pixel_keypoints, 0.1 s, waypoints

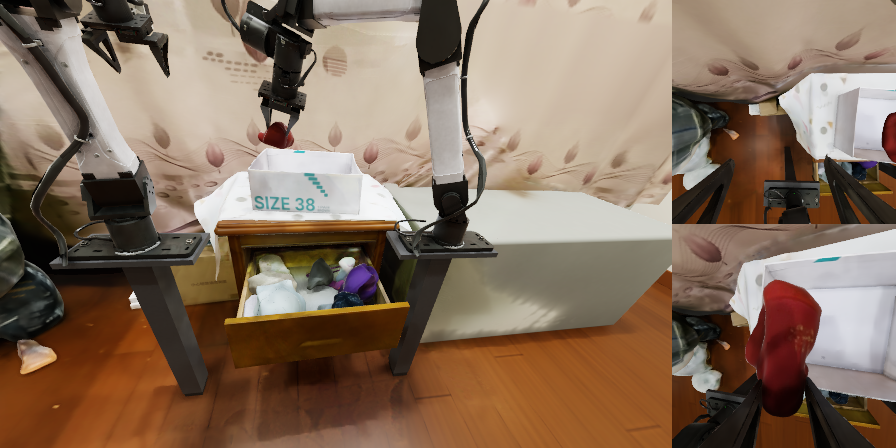R -144 -239 594, -31 61 73, 95 19 24, 41. L -433 -347 527, -13 54 83, 99 -1 16, 92. Camera 548, 7 -87 -49

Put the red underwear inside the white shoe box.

R451301578432365564453373566 L270160500
